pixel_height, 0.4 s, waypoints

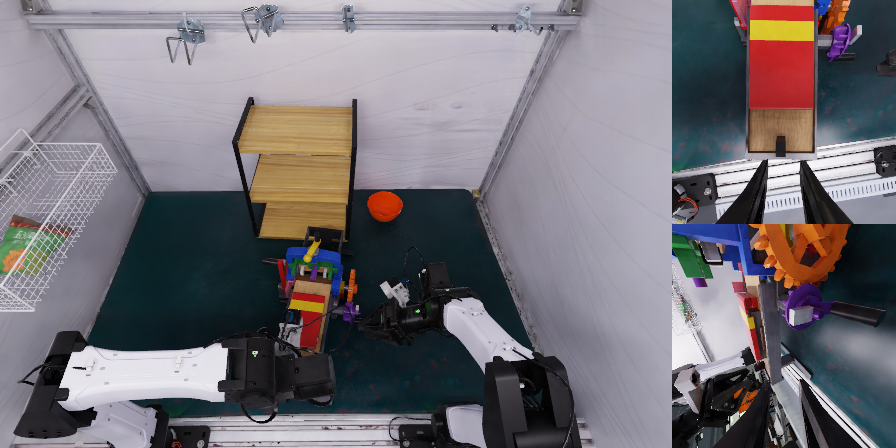R 70 752 342, -88 48 2, 48 87 -9, 30. L -88 717 241, 8 90 44, 99 -1 -15, 33. Camera 873, 0 75 66, 100 0 0

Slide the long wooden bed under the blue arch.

R367329122500500500499 L290372149497500502499
